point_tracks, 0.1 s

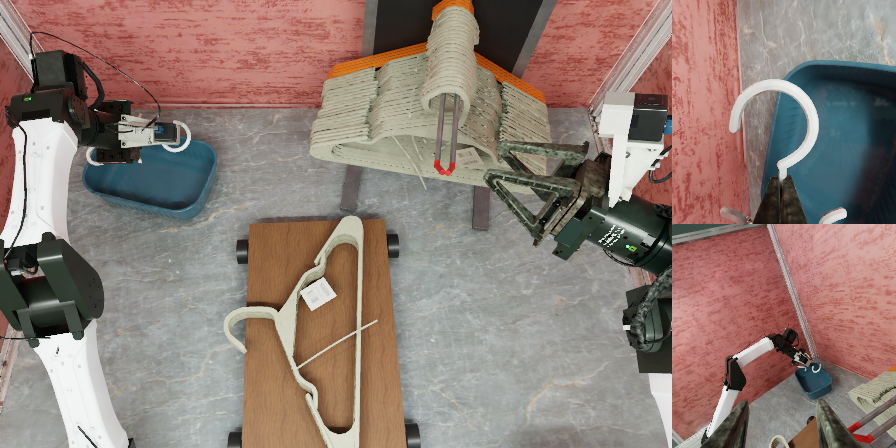R 162 -57 502, -87 -47 15, 44 -58 69, 50. L -333 -153 930, 35 -4 94, -2 100 5, 5. Camera 913, 1 -45 -89
0: (623.5, 224.3, 0.484)
1: (496.7, 184.2, 0.478)
2: (512.3, 147.7, 0.527)
10: (96.5, 129.3, 0.818)
11: (148.7, 145.1, 0.931)
12: (148.8, 131.1, 0.929)

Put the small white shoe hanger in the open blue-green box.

0: (613.2, 222.8, 0.505)
1: (490.1, 183.8, 0.504)
2: (505.1, 154.4, 0.555)
10: (98.5, 135.1, 0.830)
11: (151.0, 151.4, 0.941)
12: (151.1, 140.3, 0.941)
